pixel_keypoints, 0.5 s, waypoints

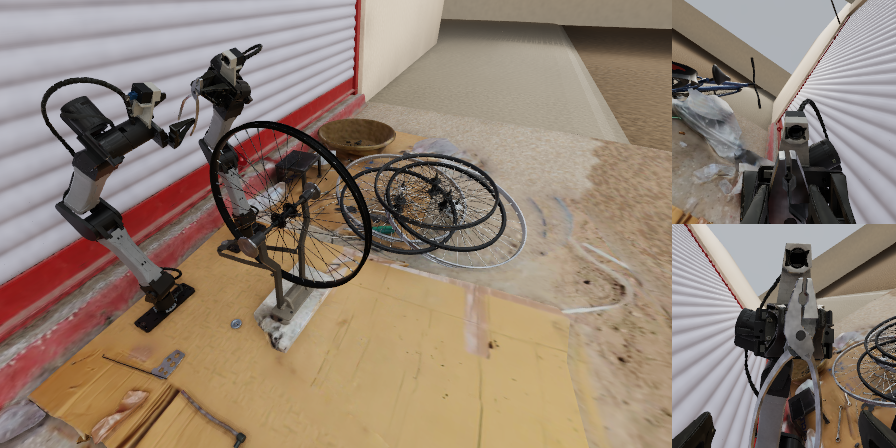R -396 -284 754, 56 -65 51, 76 66 1, 92. L -336 -334 749, -28 36 -89, -73 -68 -4, 25. Camera 887, 0 -79 -61

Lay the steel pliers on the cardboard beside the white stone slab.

R317353550341296543375345549 L392296500361287498367296496
